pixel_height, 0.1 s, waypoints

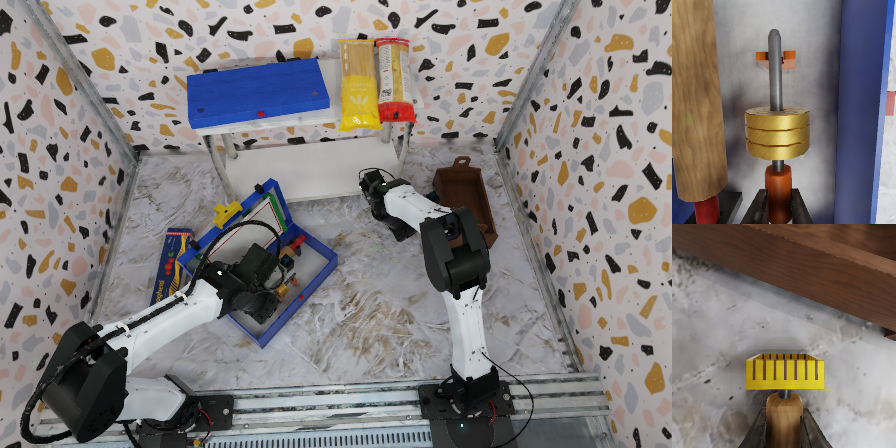R 206 928 573, 51 82 25, 38 5 -92, 21. L -163 886 339, 14 95 27, 77 6 -63, 15. Camera 949, 0 85 53, 100 0 0

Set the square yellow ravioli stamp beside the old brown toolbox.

R415230016496500494479 L266302062501501500485
